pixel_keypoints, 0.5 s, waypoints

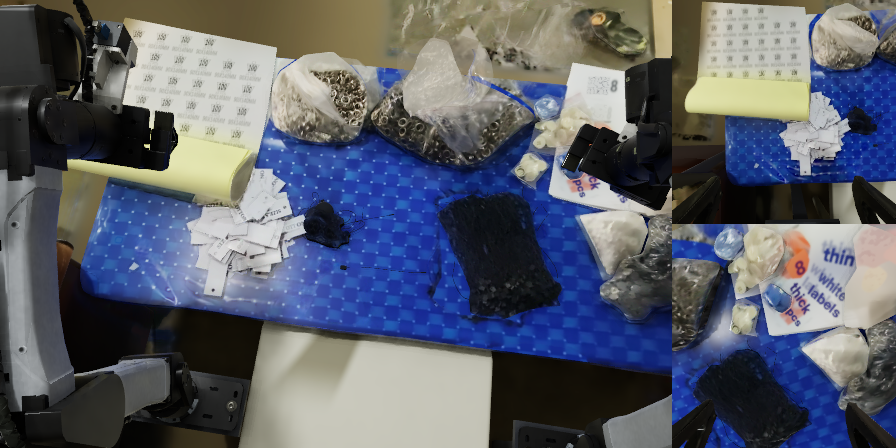R 389 -73 797, 13 5 99, 88 45 -14, 93. L -245 -109 664, 8 -13 99, 99 15 -6, 93. Camera 900, -1 -36 -93

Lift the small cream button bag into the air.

R720368681687371654731417652
